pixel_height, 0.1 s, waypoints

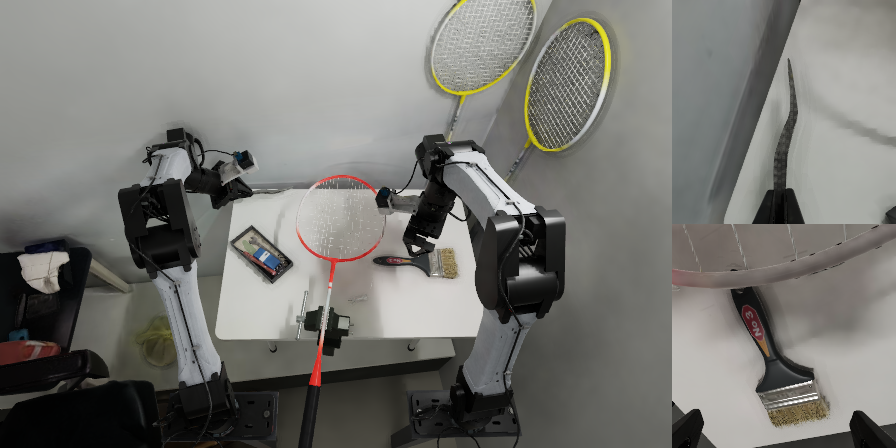R 205 762 447, -7 100 -7, 40 9 91, 94. L -199 812 597, 67 70 26, 31 6 -95, 8. Camera 859, 2 85 53, 100 -3 0

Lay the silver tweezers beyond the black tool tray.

R443252065509456494501 L255205019496510491495
